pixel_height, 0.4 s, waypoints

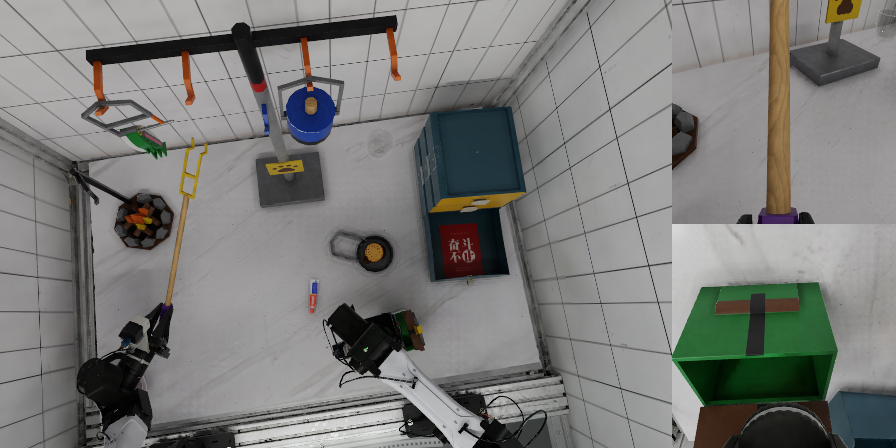R 128 1041 -47, 31 94 14, -30 -4 95, 41. L -382 1029 -1, 37 27 89, 93 -2 -38, 20. Camera 1164, 0 98 19, 100 0 0

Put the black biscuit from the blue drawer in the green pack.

R394337121495498496498 L165311135499501500489
